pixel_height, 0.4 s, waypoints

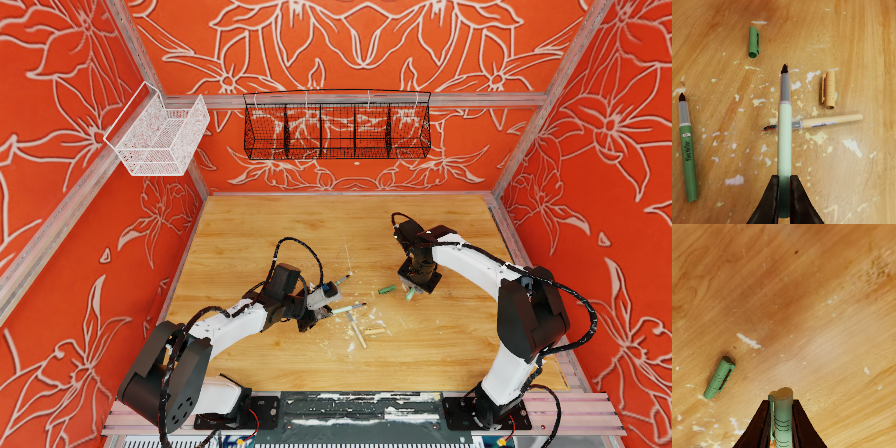R 220 805 433, 4 100 6, 79 1 -61, 16. L -30 811 361, 73 66 18, 27 -4 -96, 9. Camera 877, -1 77 64, 100 1 0

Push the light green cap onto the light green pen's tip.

R417284070500522500484 L348304073506477501491
